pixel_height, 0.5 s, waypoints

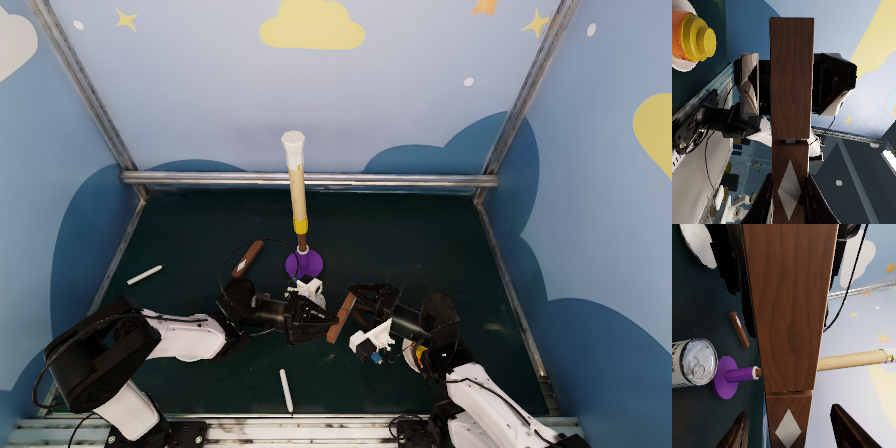R 54 683 358, -87 10 49, 0 -98 21, 59. L 7 672 296, 99 -3 -16, 0 -98 21, 23. Camera 885, 2 77 64, 100 -2 0

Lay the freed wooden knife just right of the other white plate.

R355300201499500500467 L332324212500500500489
